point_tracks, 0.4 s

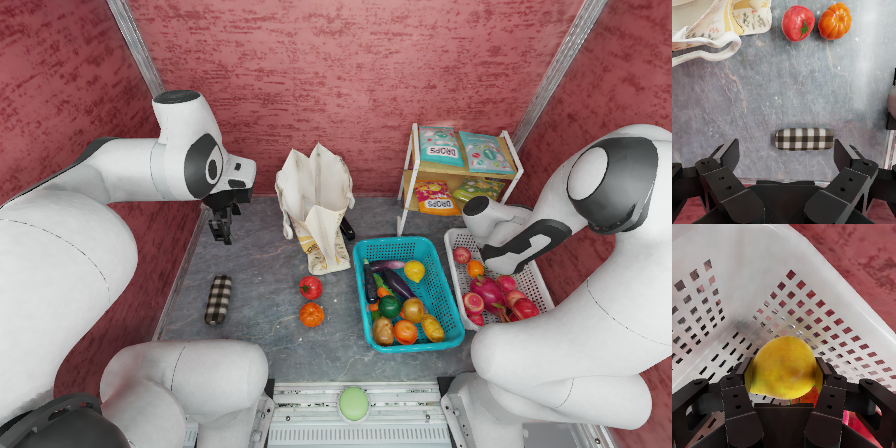R 556 137 956, 57 57 59, 49 34 -80, 53. L -251 7 706, -1 63 78, 3 78 -63, 85. Camera 870, 1 -64 -77
0: (495.2, 246.6, 0.886)
1: (494.1, 260.7, 0.985)
2: (515.1, 270.7, 0.927)
10: (218.1, 191.6, 0.613)
11: (228.8, 244.4, 0.673)
12: (237.2, 210.7, 0.739)

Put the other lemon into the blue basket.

0: (495.8, 234.0, 0.828)
1: (499.5, 253.4, 0.913)
2: (509.8, 257.8, 0.887)
